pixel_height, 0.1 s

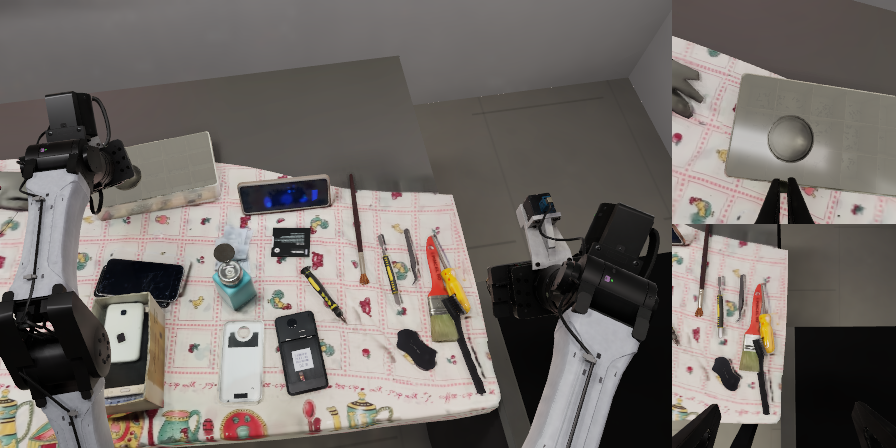R 261 734 308, -8 88 47, 99 0 16, 94. L -392 830 552, -15 85 51, 92 -6 38, 7. Camera 958, 0 88 47, 100 0 0

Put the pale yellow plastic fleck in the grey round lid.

R525280224500500500501 L117167105504512505495
